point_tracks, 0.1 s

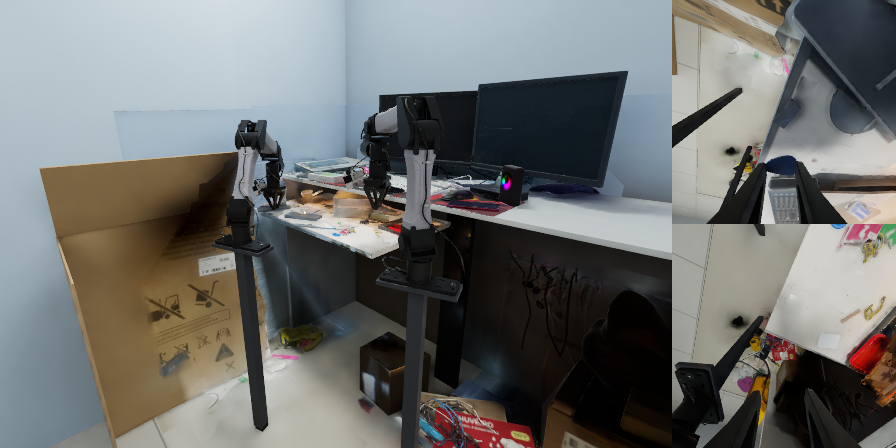R 133 -65 1138, 0 95 31, 40 -29 87, 42. L -276 -81 1584, 2 95 30, 47 -27 84, 27. Camera 450, -2 -95 -31
0: (378.3, 167.1, 1.100)
1: (374.0, 206.4, 1.111)
2: (379.6, 201.8, 1.165)
10: (273.1, 179.9, 1.549)
11: (278.2, 205.0, 1.604)
12: (271.7, 207.4, 1.565)

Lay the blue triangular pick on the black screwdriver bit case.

10: (280.2, 176.0, 1.529)
11: (285.2, 201.8, 1.582)
12: (278.5, 203.8, 1.548)
